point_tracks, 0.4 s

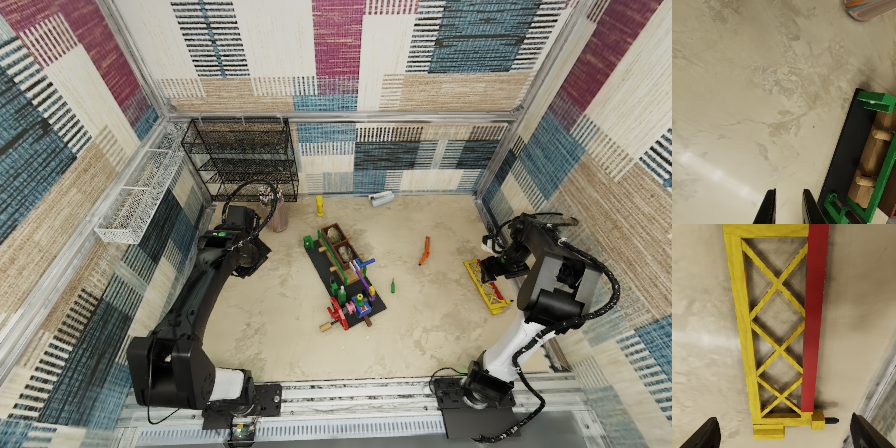R 512 172 906, 3 64 77, 98 -15 10, 79. L -222 106 814, 4 27 96, 68 -71 17, 16. Camera 889, 0 -63 -78
0: (513.2, 257.1, 0.814)
1: (481.8, 280.5, 0.902)
2: (510.4, 275.3, 0.911)
10: (244.2, 253.9, 0.699)
11: (263.3, 256.3, 0.818)
12: (254.0, 265.6, 0.811)

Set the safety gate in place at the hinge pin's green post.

0: (512.6, 258.9, 0.817)
1: (480.8, 282.6, 0.902)
2: (509.5, 277.6, 0.913)
10: (244.2, 253.8, 0.699)
11: (263.2, 256.3, 0.817)
12: (254.0, 265.5, 0.811)
